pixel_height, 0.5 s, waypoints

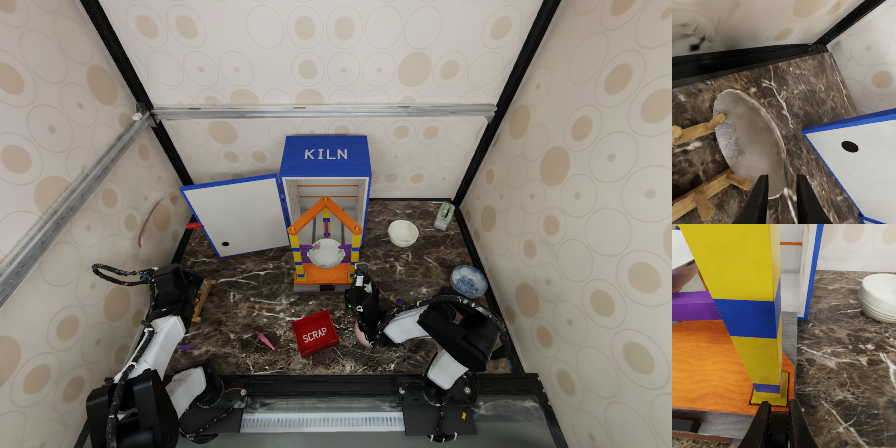R 70 824 450, -9 39 91, 100 1 9, 12. L -452 780 435, -32 58 75, 46 -60 66, 21. Camera 907, 0 77 64, 100 0 0

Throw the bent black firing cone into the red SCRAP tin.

R359284122489488497496 L188280177498500499501
